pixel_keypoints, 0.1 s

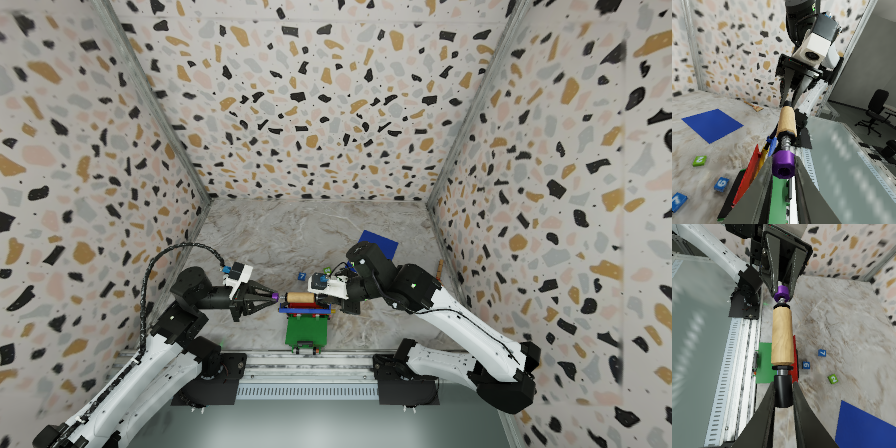R -29 190 608, -76 36 55, 0 -84 55, 18. L -165 191 609, 100 2 7, 5 57 -82, 23. Camera 872, 4 -64 -76

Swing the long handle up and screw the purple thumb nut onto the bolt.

R527595500489615508489603492 L389609490435613504437603472
